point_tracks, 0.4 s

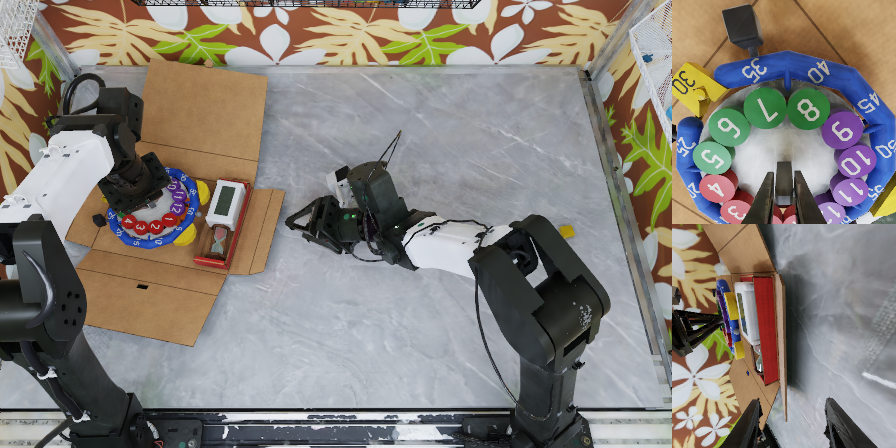R -63 7 871, -84 5 54, 50 45 74, 47. L -334 -43 875, -9 30 95, 82 -52 24, 11. Camera 854, 0 -41 -91
0: (358.6, 224.9, 0.806)
1: (289.6, 219.4, 0.846)
2: (310.6, 236.1, 0.896)
10: (128.1, 173.5, 0.761)
11: (157.0, 195.9, 0.879)
12: (141.3, 204.5, 0.872)

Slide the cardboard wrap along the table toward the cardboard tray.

0: (359.0, 225.9, 0.807)
1: (290.0, 220.4, 0.847)
2: (311.3, 237.3, 0.897)
10: (126.2, 170.5, 0.755)
11: (152.3, 193.3, 0.872)
12: (142.0, 198.9, 0.867)
